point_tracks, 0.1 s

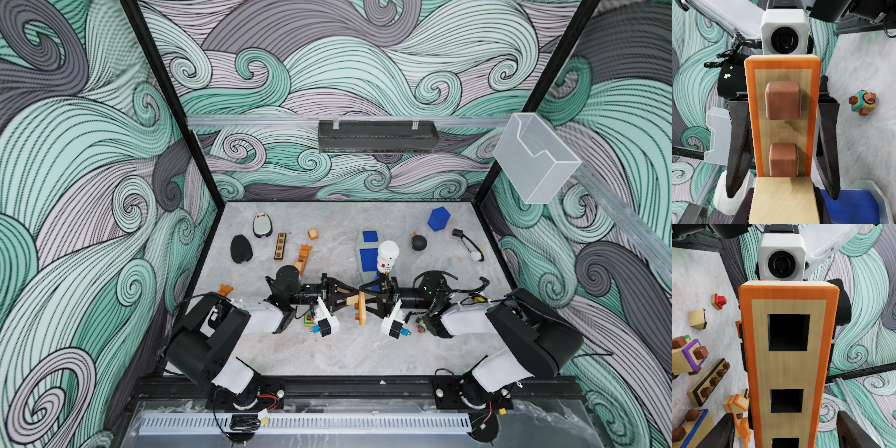R 73 199 744, -100 -2 0, 2 -82 -57, 60. L 48 197 748, 100 1 1, -1 83 56, 31. Camera 869, 0 -66 -75
0: (406.8, 297.9, 0.744)
1: (361.7, 306.5, 0.767)
2: (363.9, 286.7, 0.721)
10: (309.7, 295.7, 0.746)
11: (353.1, 302.1, 0.762)
12: (354.0, 289.5, 0.734)

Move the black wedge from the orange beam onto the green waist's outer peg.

0: (406.8, 298.0, 0.744)
1: (362.3, 301.5, 0.755)
2: (363.2, 292.5, 0.734)
10: (309.8, 295.7, 0.746)
11: (353.5, 298.4, 0.753)
12: (353.8, 293.4, 0.742)
